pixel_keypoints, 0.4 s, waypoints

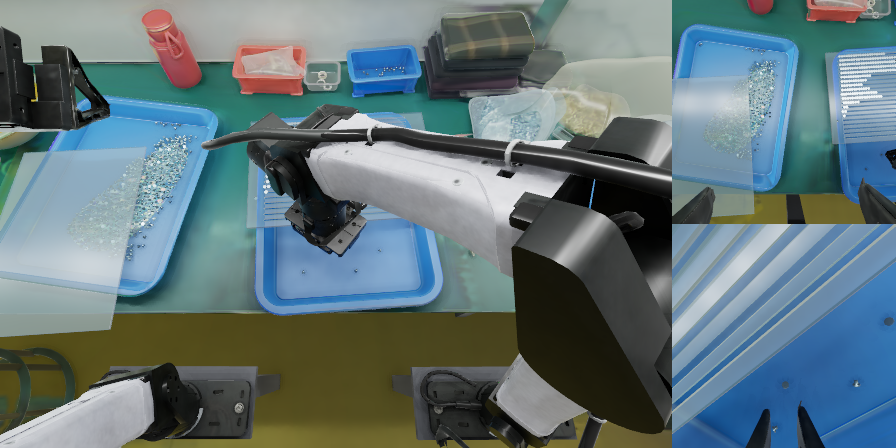R -13 26 540, 4 39 92, 80 53 -26, 15. L -273 -109 312, 1 -10 100, 100 -1 -1, 92. Camera 552, 0 -40 -91

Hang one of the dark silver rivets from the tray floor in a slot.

R490493571485526557504544556 L093252500
